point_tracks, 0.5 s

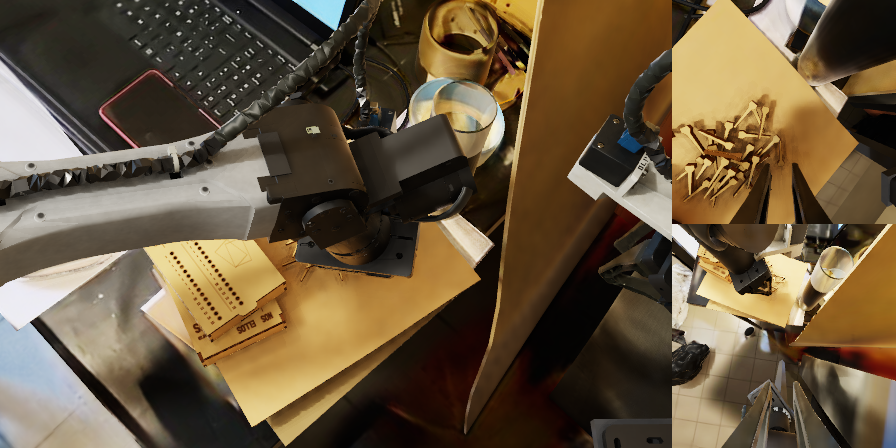R 212 27 571, -40 12 91, 58 -74 35, 24. L 35 25 737, 20 21 96, 97 12 -22, 21. Camera 748, 0 -43 -90
0: (773.2, 246.0, 0.462)
1: (610.8, 283.5, 0.563)
2: (637.1, 238.7, 0.578)
10: (350.6, 224.1, 0.622)
11: (394.3, 253.1, 0.732)
12: (352.1, 247.7, 0.741)

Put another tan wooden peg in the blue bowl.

0: (773.5, 246.1, 0.462)
1: (611.1, 283.7, 0.563)
2: (637.4, 238.9, 0.578)
10: (353.5, 233.9, 0.629)
11: (394.3, 262.5, 0.740)
12: (351.4, 256.6, 0.749)
